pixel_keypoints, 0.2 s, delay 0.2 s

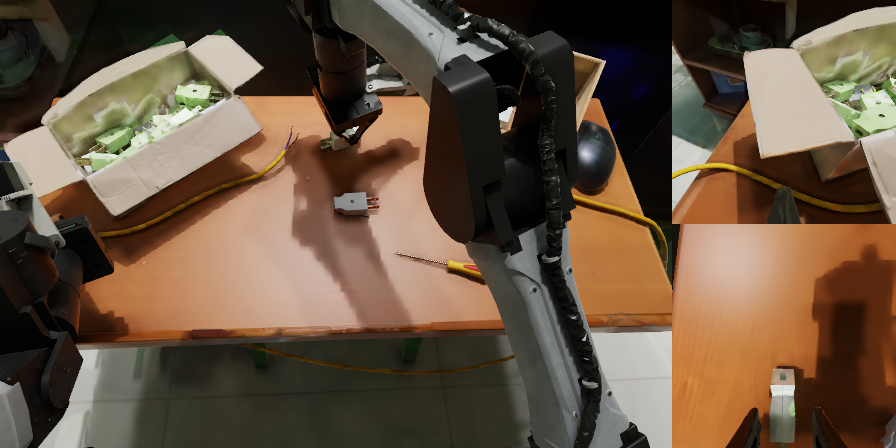R 15 -134 665, 7 41 91, 38 83 -40, 35. L -319 0 544, -37 -51 78, 91 -35 20, 0. Camera 564, 1 -46 -89

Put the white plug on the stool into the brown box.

R505281524503346519516387523 L214595500
